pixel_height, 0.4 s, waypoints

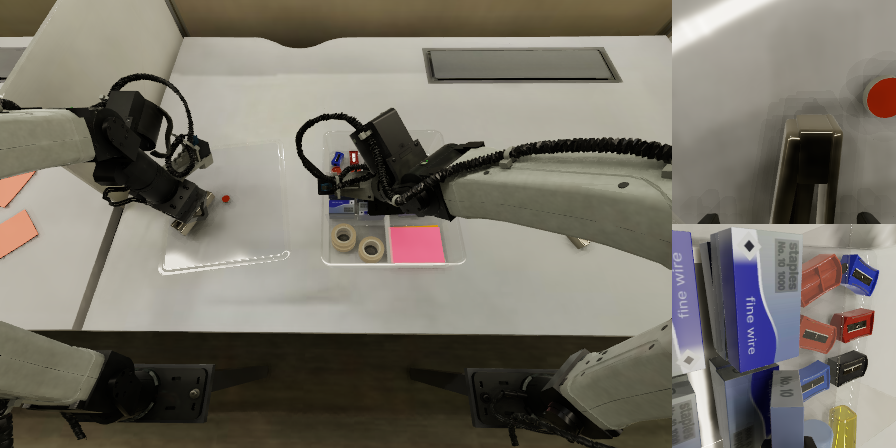R 71 488 311, -12 82 56, -3 -56 83, 12. L -295 517 272, 6 99 9, 90 -1 -43, 62. Camera 548, -1 91 42, 100 1 0

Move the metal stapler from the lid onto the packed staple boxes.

R377185075498500500515 L186204052499503500453
